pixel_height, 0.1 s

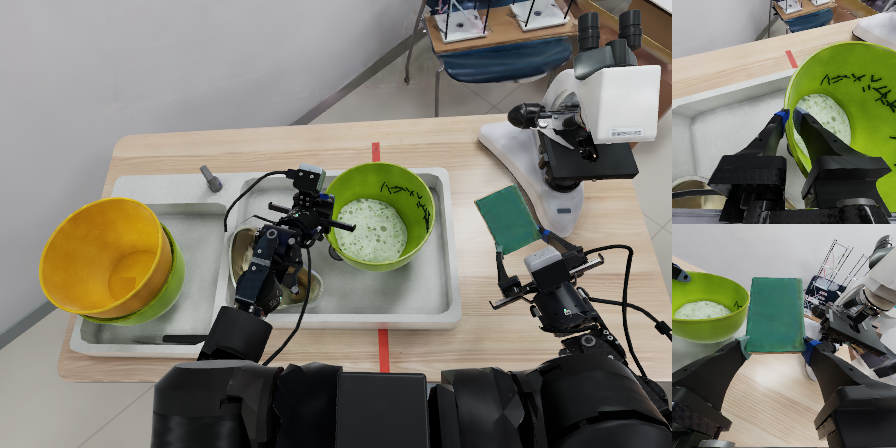R 226 660 278, -26 21 94, 90 -30 31, 55. L -83 735 406, 34 60 73, 93 -8 -37, 5. Camera 864, -8 90 43, 100 9 0

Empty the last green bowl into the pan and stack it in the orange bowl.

R518238205500500500458 L328199129500500500495
